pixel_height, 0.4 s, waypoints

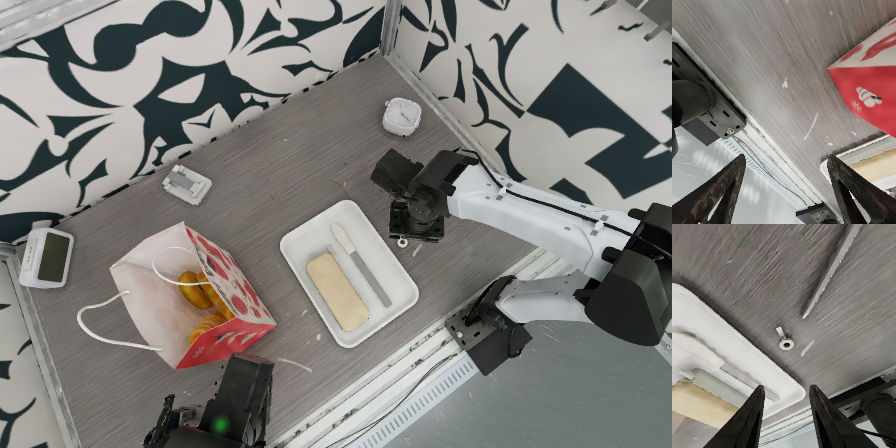R 148 652 196, 2 100 -3, 99 -2 -11, 46. L -144 609 -131, -4 100 -1, 1 1 100, 83. Camera 747, -1 95 32, 100 1 0

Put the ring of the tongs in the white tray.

R403241014502490501501 L256411138500500500501
